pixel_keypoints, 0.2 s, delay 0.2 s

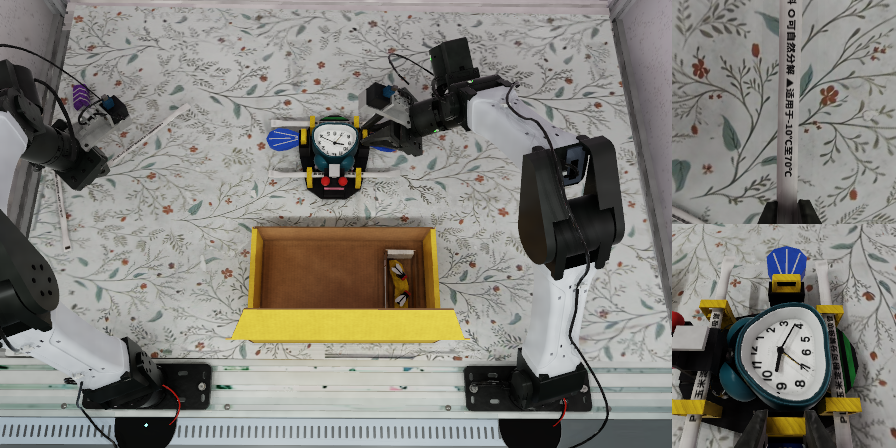R 57 -157 897, -83 16 53, 2 -95 32, 24. L -399 -97 861, 13 11 98, 73 66 -18, 10. Camera 867, 1 -31 -95

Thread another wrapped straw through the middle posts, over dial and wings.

R595340500532381502532354498 L225354501282404495278385497
